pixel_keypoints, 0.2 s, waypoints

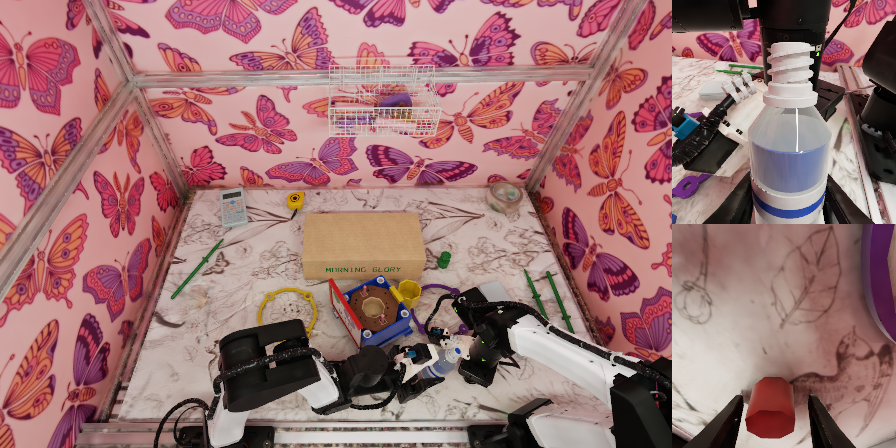R 312 333 839, 3 64 77, 50 -67 54, 50. L 210 308 780, 96 -3 29, 22 74 -63, 47. Camera 880, -1 -64 -77

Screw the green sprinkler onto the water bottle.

R656683471635738468645693475 L546727500599722519596707482
